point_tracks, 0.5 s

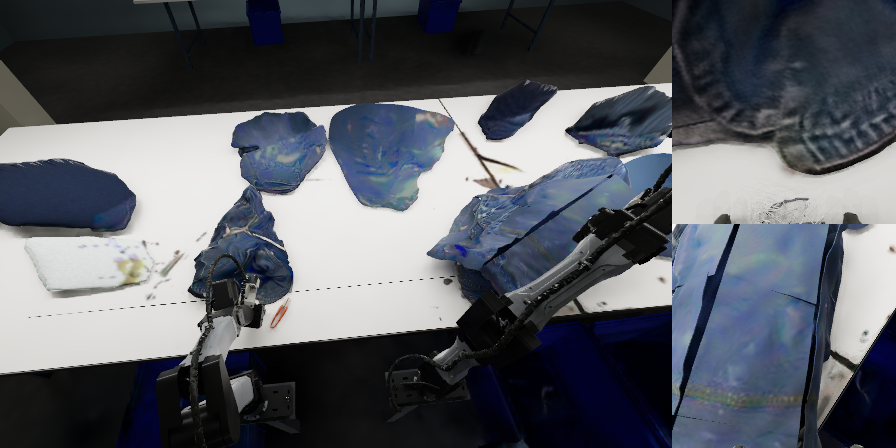R 581 37 633, 55 4 83, 67 57 -47, 46. L -251 270 899, 9 17 98, 99 9 -11, 49. Camera 882, -2 -62 -78
0: (615.1, 241.6, 0.533)
1: (585.1, 232.0, 0.648)
2: (618.5, 250.2, 0.617)
10: (239.0, 316.5, 0.781)
11: (266.1, 312.3, 0.895)
12: (244.7, 309.5, 0.903)

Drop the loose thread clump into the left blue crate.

0: (615.1, 241.6, 0.533)
1: (584.9, 231.9, 0.648)
2: (618.7, 250.3, 0.617)
10: (239.8, 316.6, 0.784)
11: (264.1, 312.1, 0.899)
12: (246.9, 309.9, 0.905)
